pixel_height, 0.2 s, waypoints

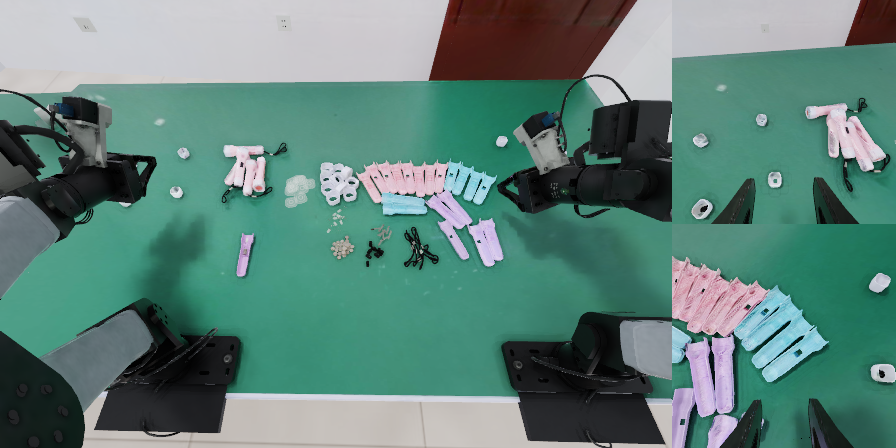R 317 441 358, -24 75 62, 93 0 37, 35. L -348 376 367, 13 45 88, 99 0 -14, 43. Camera 522, -2 85 53, 100 2 0

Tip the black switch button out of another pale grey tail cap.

R524181088509499504501 L139161146500500500501
